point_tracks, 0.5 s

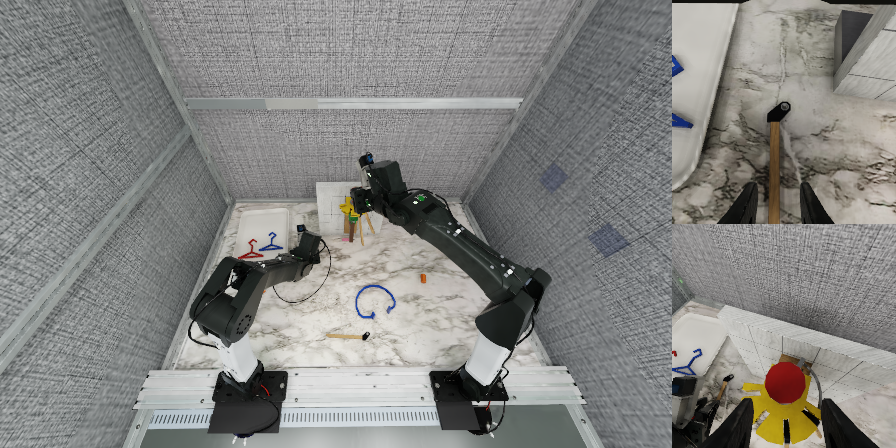R 73 -94 684, -30 -30 91, 94 -28 21, 50. L -117 108 882, -10 -9 99, 99 -15 8, 32. Camera 796, 0 -64 -77
0: (378.8, 201.0, 0.575)
1: (349.7, 195.8, 0.676)
2: (370.7, 190.0, 0.691)
10: (304.7, 259.1, 0.763)
11: (312.6, 250.6, 0.884)
12: (299.3, 252.7, 0.880)

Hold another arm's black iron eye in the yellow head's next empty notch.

0: (378.5, 201.1, 0.577)
1: (349.3, 196.1, 0.678)
2: (370.4, 190.2, 0.693)
10: (304.4, 258.9, 0.765)
11: (311.7, 250.5, 0.886)
12: (298.5, 252.6, 0.881)
